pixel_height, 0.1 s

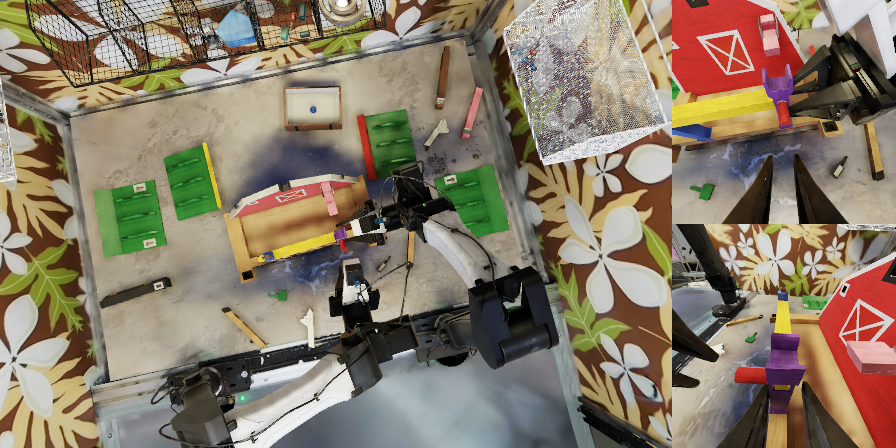R 18 750 42, -93 26 -27, -29 -3 96, 31. L 23 732 -43, -17 59 79, 99 9 14, 22. Camera 867, 0 100 8, 100 0 0

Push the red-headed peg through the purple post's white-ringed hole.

R347234111495500498500 L343278143494521509501
